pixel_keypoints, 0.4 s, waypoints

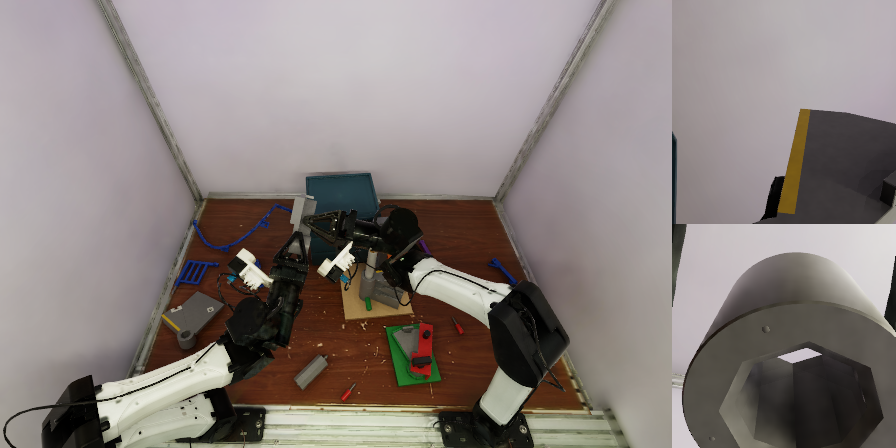R -56 -3 669, -97 -22 -9, 15 -29 -95, 6. L -83 41 653, 16 -88 45, 18 -43 -89, 63. Camera 874, 0 -64 -77

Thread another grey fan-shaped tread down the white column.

R528516501473500497474495506 L447615500461527543460532458
